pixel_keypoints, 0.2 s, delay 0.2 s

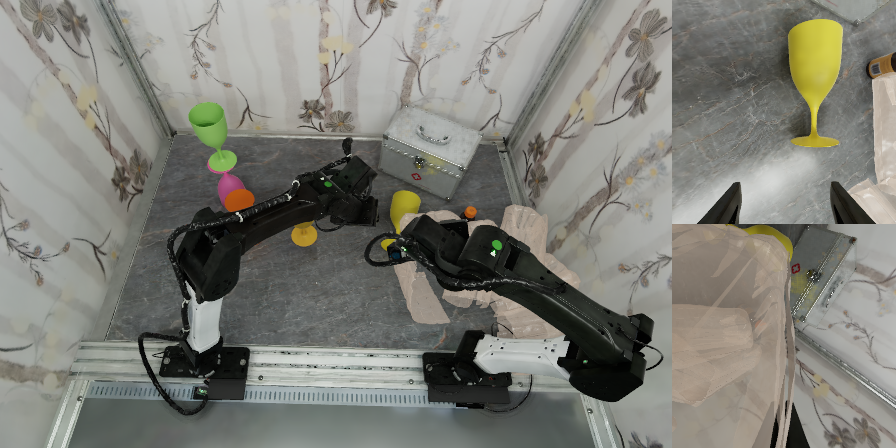R 227 17 760, 24 -32 92, -21 -94 -27, 5. L 71 -15 949, 42 21 88, 90 4 -44, 61. Camera 951, 1 -53 -85

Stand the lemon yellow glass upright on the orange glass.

R636529468634493464634478462 L523462563556495541531495543
